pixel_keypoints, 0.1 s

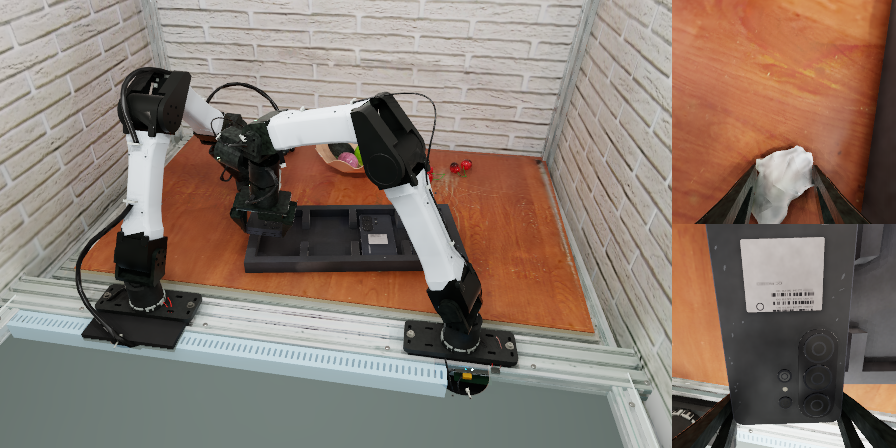R -152 12 1014, -10 71 70, 99 12 1, 79. L -185 -77 1266, 53 59 60, 27 56 -79, 49. Camera 701, 0 -81 -59

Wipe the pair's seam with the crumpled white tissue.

R433455505427519506453519502 L402412500432461513430454487
